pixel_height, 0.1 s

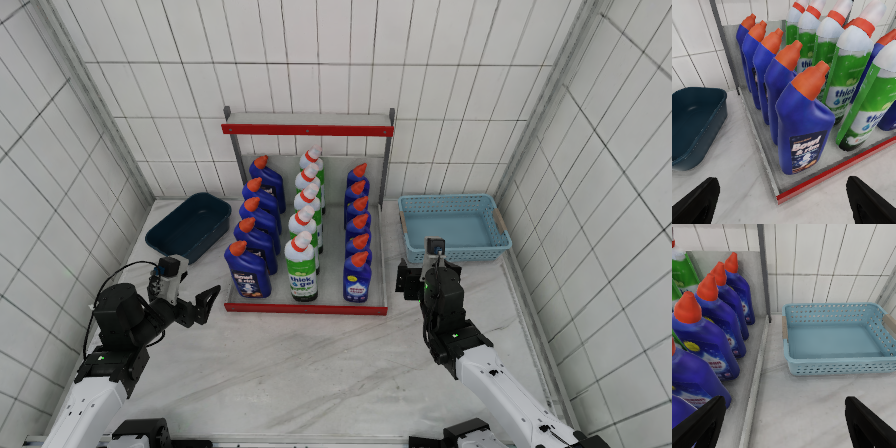R 194 694 471, 2 32 95, 100 0 -2, 86. L -298 691 420, 41 32 86, 90 0 -43, 86. Camera 900, 0 76 65, 100 0 0

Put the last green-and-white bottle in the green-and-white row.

R423263209501500500499 L199282210500500500499
